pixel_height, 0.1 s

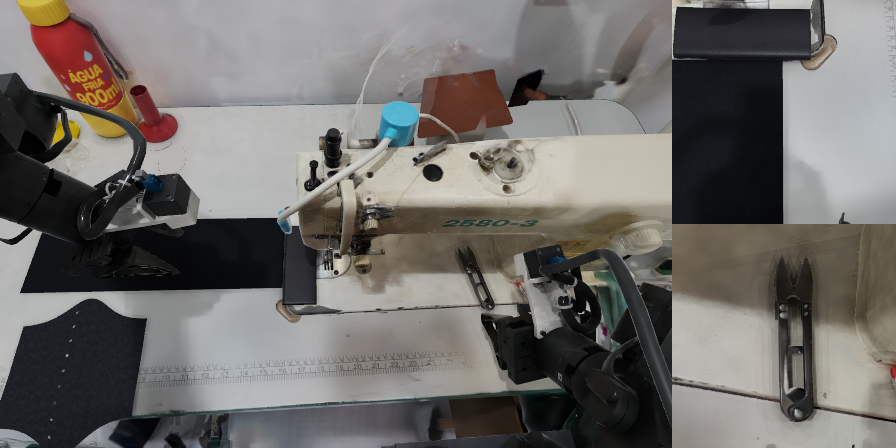R 240 497 140, -15 76 63, 98 1 22, 48. L -180 422 193, 57 82 0, 3 -2 -100, 45. Camera 552, 3 88 48, 100 -4 0

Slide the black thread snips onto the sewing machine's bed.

R505316048503499501490 L169250130500500500501
